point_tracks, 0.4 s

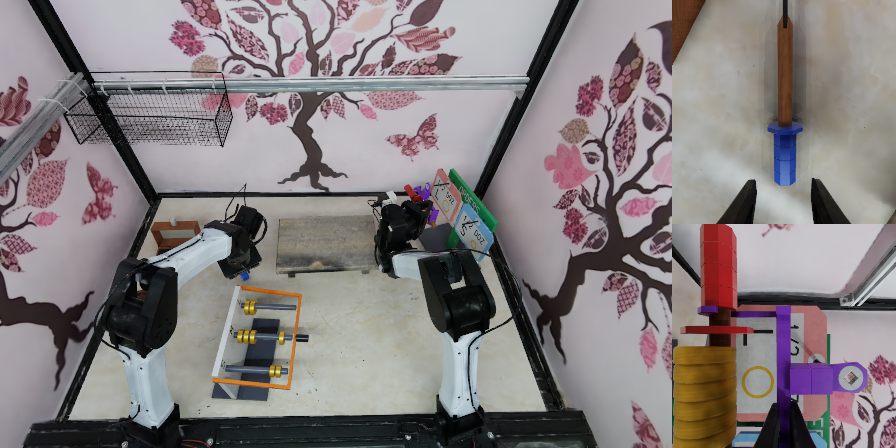R 254 -50 948, 72 -52 46, 0 -65 -76, 9. L -271 122 980, -20 38 91, 84 -41 36, 39. Camera 889, 0 -64 -77
0: (400.6, 228.8, 0.893)
1: (427.2, 209.2, 0.959)
2: (429.4, 202.0, 0.937)
10: (238.2, 254.6, 0.872)
11: (250.3, 262.3, 0.991)
12: (230.9, 271.9, 0.970)

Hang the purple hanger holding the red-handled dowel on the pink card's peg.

0: (401.4, 228.3, 0.894)
1: (428.5, 207.7, 0.955)
2: (430.1, 202.7, 0.940)
10: (238.3, 255.2, 0.871)
11: (250.7, 263.2, 0.990)
12: (230.9, 272.8, 0.969)
